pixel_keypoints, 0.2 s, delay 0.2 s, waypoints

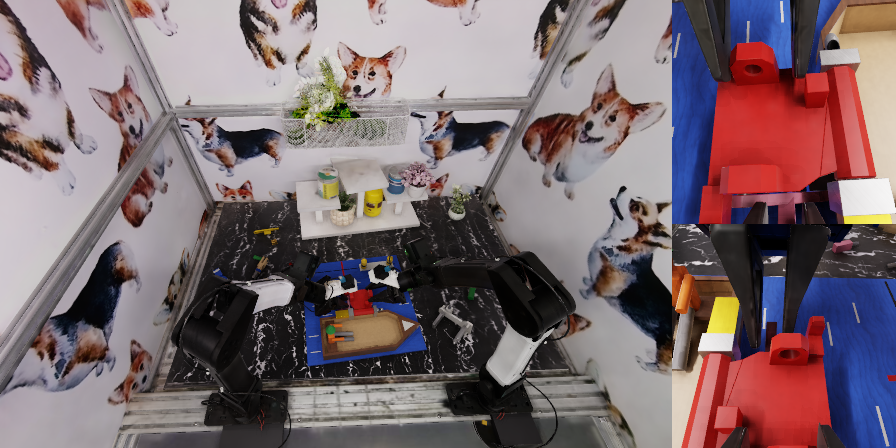R 106 208 862, -86 40 33, -12 -77 63, 33. L 24 235 865, 76 38 53, 8 76 -65, 20. Camera 863, -2 -66 -75

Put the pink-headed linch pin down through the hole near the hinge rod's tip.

R579581496542614498538590498 L470603492503625500501611493
